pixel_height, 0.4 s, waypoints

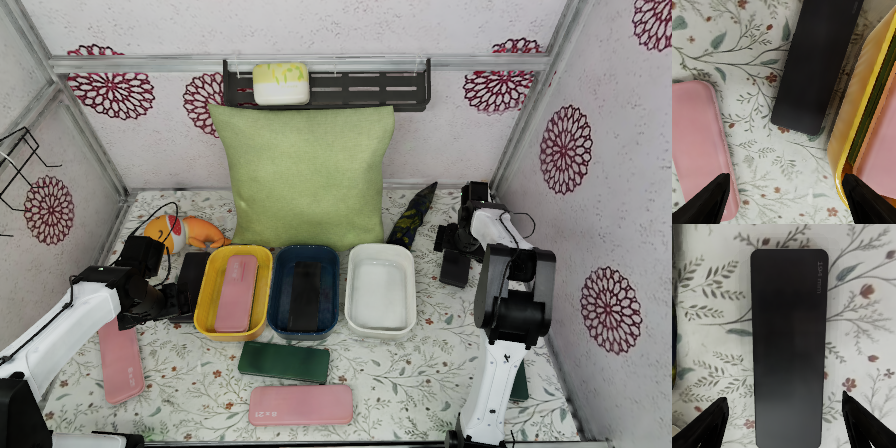R 316 817 586, 10 95 31, 95 0 -31, 86. L -373 768 392, -10 95 29, 96 1 28, 86. Camera 878, 0 77 64, 100 0 0

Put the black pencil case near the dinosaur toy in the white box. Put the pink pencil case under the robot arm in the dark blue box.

R459251061500500500501 L110346063503478499501
